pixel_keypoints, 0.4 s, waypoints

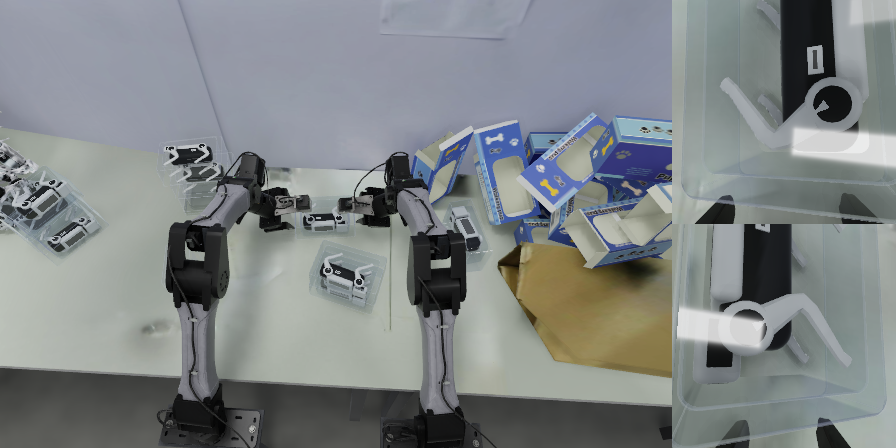R 64 -28 1120, -54 18 83, -6 -98 17, 41. L -125 -22 1119, 51 23 83, 3 96 -28, 63. Camera 960, -1 -55 -84

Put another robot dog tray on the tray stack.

R544460434514497434511457436 L428460427460502428462461429
